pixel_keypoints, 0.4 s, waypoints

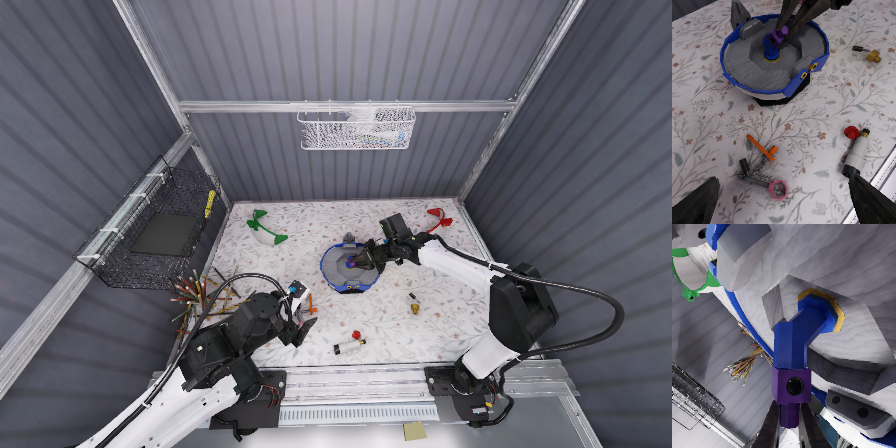R 61 130 747, -77 36 53, 49 87 12, 14. L -94 231 606, 52 -3 85, 74 51 -44, 89. Camera 792, -1 -64 -77

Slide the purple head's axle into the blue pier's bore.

R551539488515546485521564488 L431654500481650497452606503
